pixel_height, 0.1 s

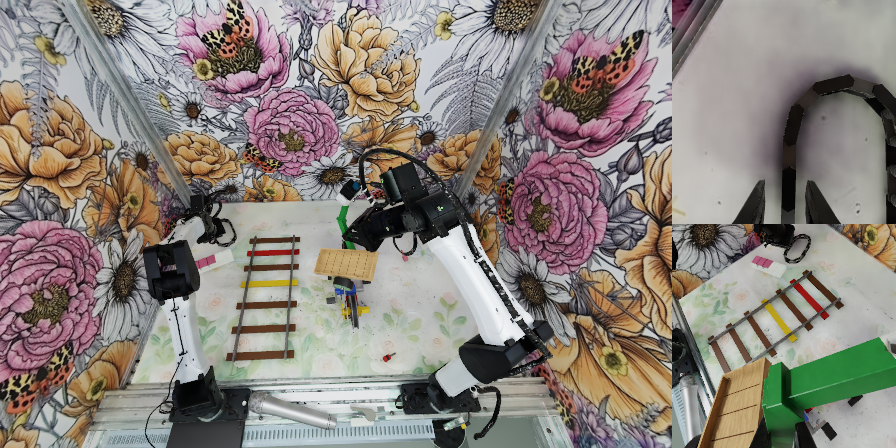R 27 517 392, -69 68 26, 50 19 84, 14. L -490 861 653, -24 87 42, 86 -1 50, 26. Camera 885, 0 77 63, 100 0 0

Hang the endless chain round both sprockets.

R348235368500500500486 L214234021502502500499
